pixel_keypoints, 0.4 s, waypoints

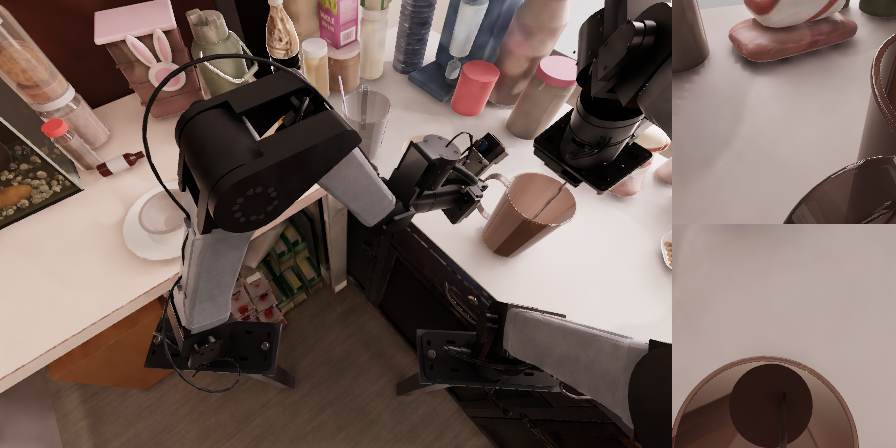R 344 -70 450, 44 26 86, 51 72 -48, 3. L 267 -70 574, 87 -16 46, 39 78 -48, 9. Camera 553, -2 -52 -86

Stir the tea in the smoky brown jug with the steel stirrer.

R742369497714429497727439501 L596455500647451502639438497
